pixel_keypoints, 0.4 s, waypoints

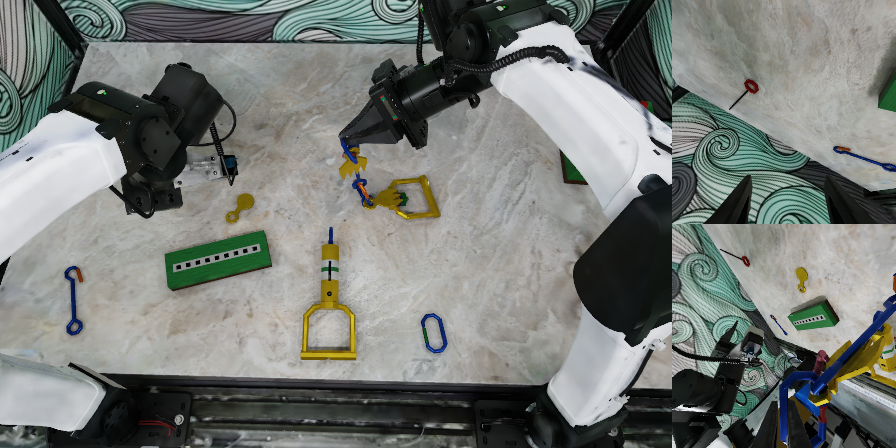R 20 -119 573, -81 34 48, 56 71 43, 6. L -276 -64 627, -47 5 88, 16 99 2, 52. Camera 698, -2 -42 -91

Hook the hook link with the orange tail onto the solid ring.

R586301476507364508516380502 L262449506284514507262454510
